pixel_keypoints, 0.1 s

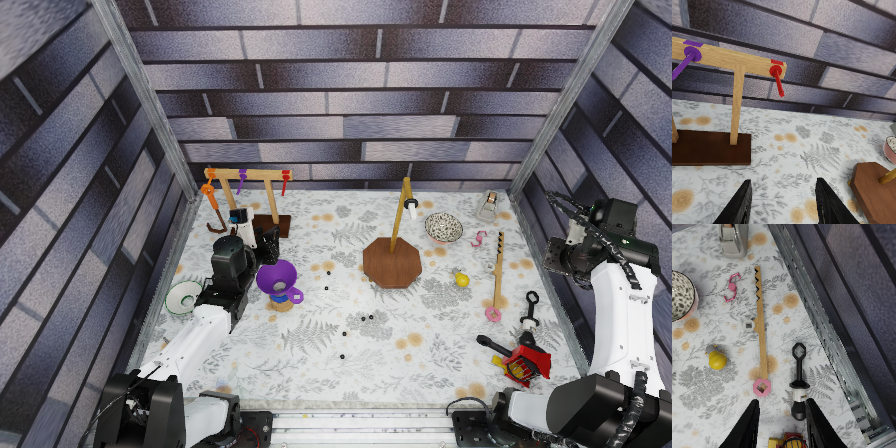R 495 83 758, 22 15 96, 91 31 -26, 35. L -168 17 840, 25 -59 77, 95 -2 -32, 45. Camera 893, 0 -63 -78

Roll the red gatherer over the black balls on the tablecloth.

R746551500705548501735563499 L433578475467523465443527481
